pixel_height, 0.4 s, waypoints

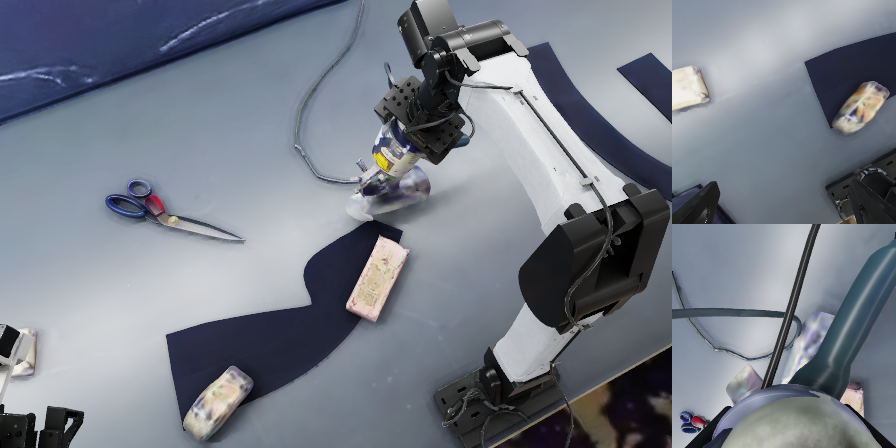R 112 617 409, -14 96 22, 75 25 -62, 76. L -347 578 2, 3 95 30, 100 -1 -8, 94. Camera 801, 0 92 39, 100 0 0

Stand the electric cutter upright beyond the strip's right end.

R387131168504502494459 L034418223500500500501
